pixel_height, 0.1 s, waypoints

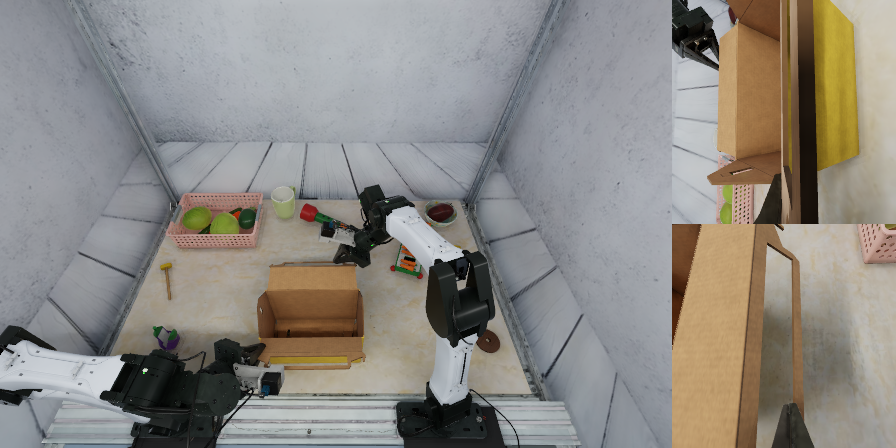R 8 699 489, -66 75 -4, -1 5 100, 0. L -158 678 245, 50 55 67, 2 77 -64, 2. Camera 875, 0 75 66, 100 -1 0

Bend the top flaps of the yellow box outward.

R337264152505491501500 L260349197500500500498
